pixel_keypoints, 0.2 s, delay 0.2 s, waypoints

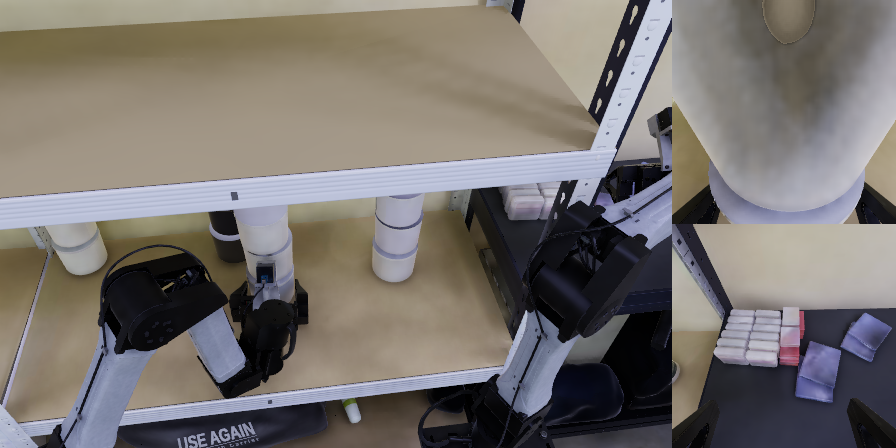R 489 -72 900, -11 -20 97, 99 -8 9, 95. L -124 120 1063, -6 -57 82, 100 -2 5, 94. Camera 880, 0 -71 -70

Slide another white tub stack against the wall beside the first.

R850449500 L433661501463592500408594500
